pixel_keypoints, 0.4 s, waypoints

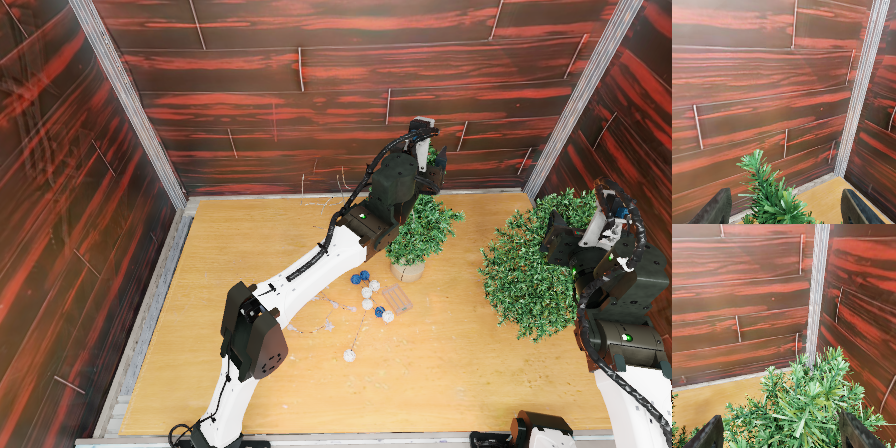R 427 -9 648, 23 -69 69, 97 15 -17, 71. L 184 -153 731, 46 -72 51, 88 31 -36, 60. Camera 879, -3 -65 -76

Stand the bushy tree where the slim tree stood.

R755571500722489495754496505 L565457507596401517577394498
